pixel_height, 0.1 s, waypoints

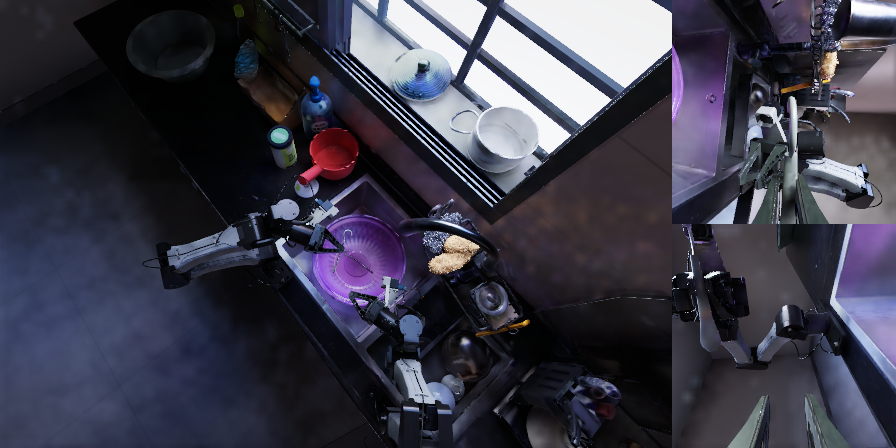R 49 941 117, -79 8 60, 7 100 -4, 27. L 9 861 234, 92 25 -30, 22 -97 -13, 12. Camera 1101, 0 94 34, 100 0 0

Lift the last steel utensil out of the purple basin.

R350296147513491486499 L340240248514497496495
